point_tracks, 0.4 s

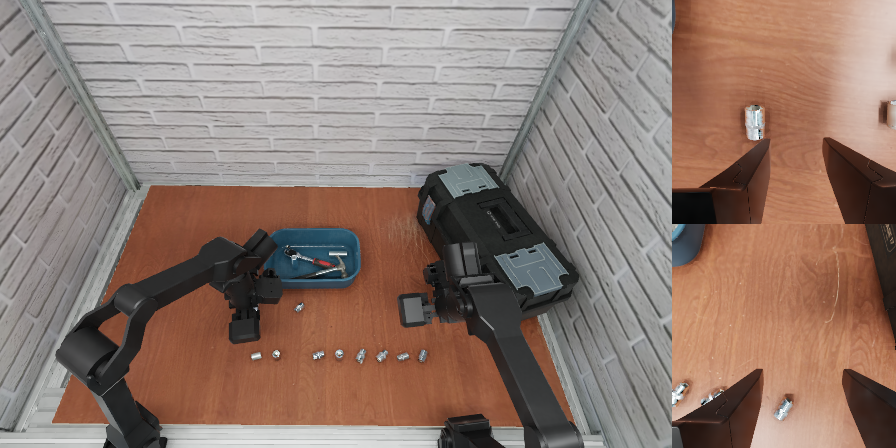R 209 174 798, -6 23 97, 99 -9 8, 48. L -200 207 887, 0 61 79, 15 79 -60, 31. Camera 883, 1 -63 -78
0: (457.2, 306.1, 0.682)
1: (420.2, 309.1, 0.795)
2: (451.5, 305.7, 0.801)
10: (239.5, 288.8, 0.792)
11: (250.0, 323.7, 0.872)
12: (249.6, 303.2, 0.902)

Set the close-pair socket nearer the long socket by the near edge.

0: (457.3, 306.1, 0.682)
1: (419.7, 309.1, 0.795)
2: (452.0, 305.6, 0.801)
10: (238.2, 274.8, 0.808)
11: (248.0, 310.0, 0.888)
12: (248.8, 290.9, 0.918)
